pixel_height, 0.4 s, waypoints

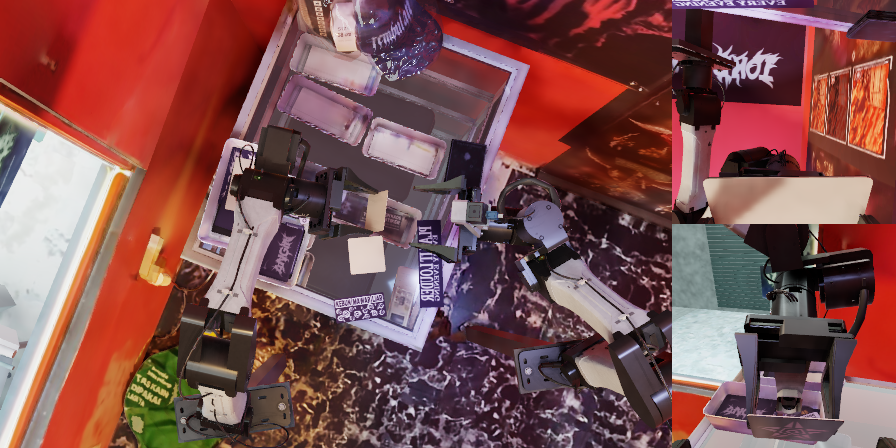R 127 1122 117, -99 2 11, 11 1 99, 86. L 51 1174 131, 91 38 -14, 13 7 99, 65. Camera 1333, 0 100 9, 100 0 0

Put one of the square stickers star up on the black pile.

R418214215500502501499 L369212192505500494499
